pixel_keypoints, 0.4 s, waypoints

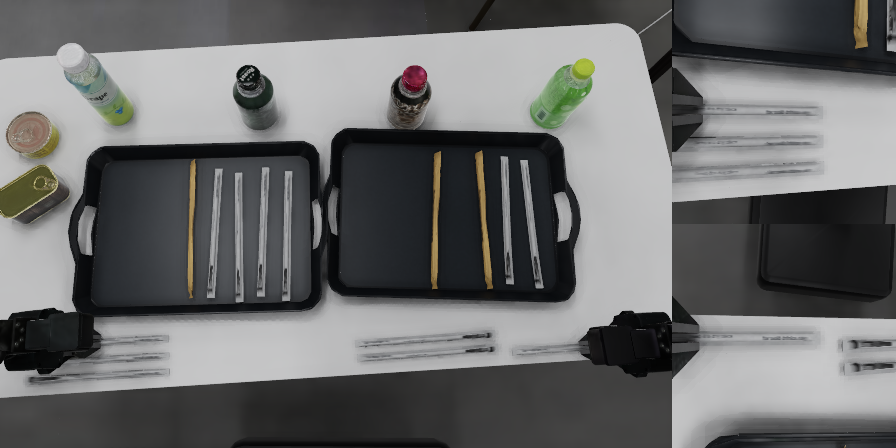R 394 189 827, -30 27 91, -6 -96 26, 7. L -384 183 833, 31 23 92, 7 96 -26, 7. Camera 869, -1 -26 -96

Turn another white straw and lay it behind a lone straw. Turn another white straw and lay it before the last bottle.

R830677474762703476759661481 L180674474248696476248654481
